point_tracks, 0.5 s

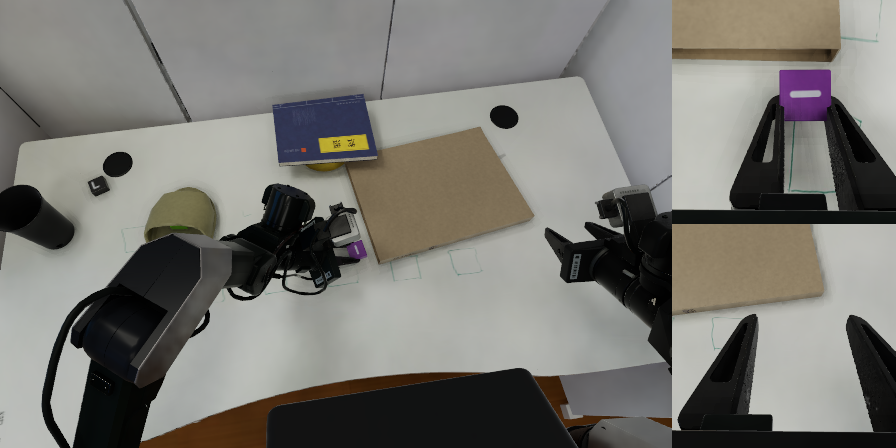R 335 11 627, -12 -45 89, 99 -14 6, 59. L 25 50 773, 72 5 69, 28 89 -36, 29. Camera 770, 0 -38 -92
0: (632.2, 279.2, 0.520)
1: (545.4, 235.9, 0.625)
2: (598.7, 228.2, 0.629)
10: (296.6, 251.9, 0.690)
11: (354.2, 265.4, 0.764)
12: (345.9, 240.0, 0.782)

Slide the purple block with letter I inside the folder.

0: (632.2, 279.4, 0.521)
1: (545.2, 236.0, 0.625)
2: (598.8, 228.2, 0.629)
10: (310.2, 257.1, 0.718)
11: (362.1, 263.2, 0.797)
12: (358.9, 253.1, 0.804)
